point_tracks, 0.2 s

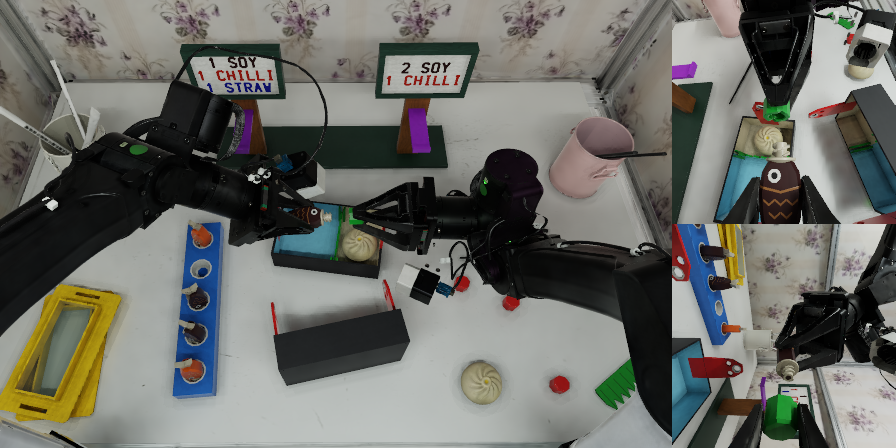R 36 -9 616, -100 0 4, -3 -49 -87, 22. L -42 -9 611, 78 25 57, 0 92 -40, 27. Camera 717, 0 -49 -87
0: (454.0, 217.7, 0.612)
1: (362.7, 225.2, 0.635)
2: (363.3, 209.2, 0.598)
10: (219.7, 190.5, 0.543)
11: (303.4, 233.5, 0.602)
12: (304.4, 200.8, 0.621)

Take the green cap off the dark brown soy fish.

0: (485.2, 232.1, 0.586)
1: (389.5, 235.8, 0.613)
2: (390.1, 218.2, 0.590)
10: (219.7, 190.6, 0.543)
11: (303.5, 231.4, 0.603)
12: (304.4, 202.9, 0.619)
